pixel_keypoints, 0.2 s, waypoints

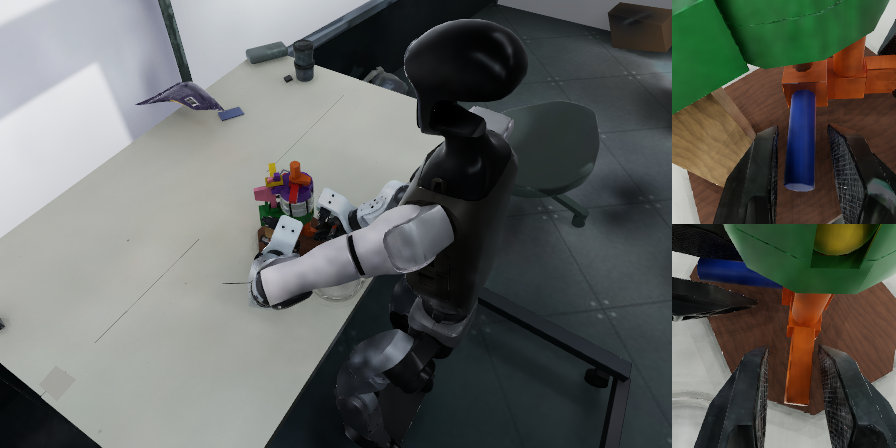R -40 20 982, -75 22 63, 31 -71 63, 21. L -96 31 980, 18 -36 92, 92 39 -3, 23. Camera 825, 0 -64 -77

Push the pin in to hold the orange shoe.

R531492495487518502493500497 L440557500466528500446515500
